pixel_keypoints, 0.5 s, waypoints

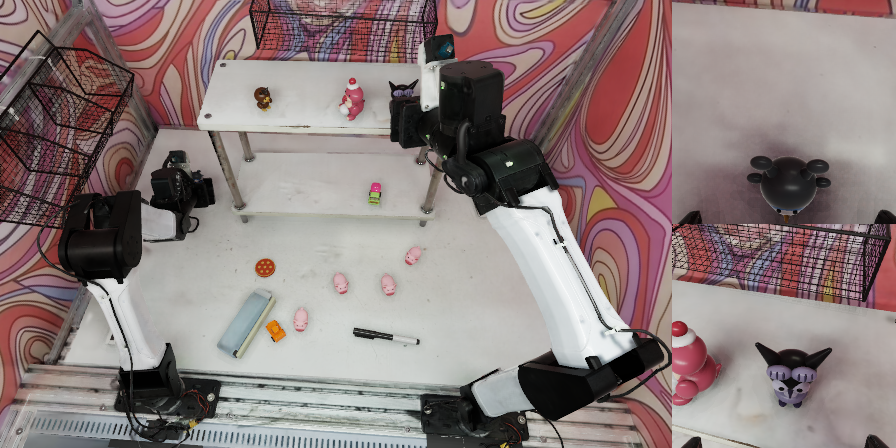R 129 -194 632, -19 -57 80, 98 -16 12, 67. L -377 -109 1044, -7 -48 87, 100 -7 4, 74. Camera 853, 0 -55 -84

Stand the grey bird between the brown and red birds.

R576474601506482564540435599 L352460529378428523347432524
